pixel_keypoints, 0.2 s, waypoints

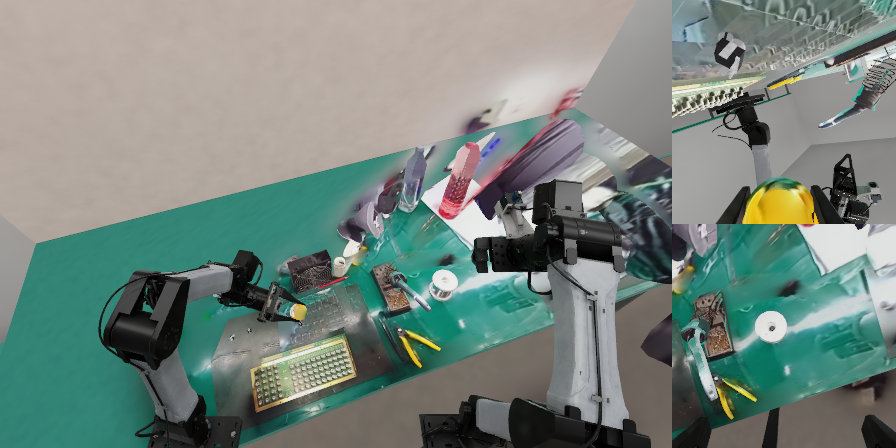R 338 70 663, 2 20 98, 100 -2 -1, 95. L -98 228 827, 93 35 11, 30 -90 32, 39. Camera 876, -2 -65 -76

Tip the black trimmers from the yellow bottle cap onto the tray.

L417605501464613496458642499
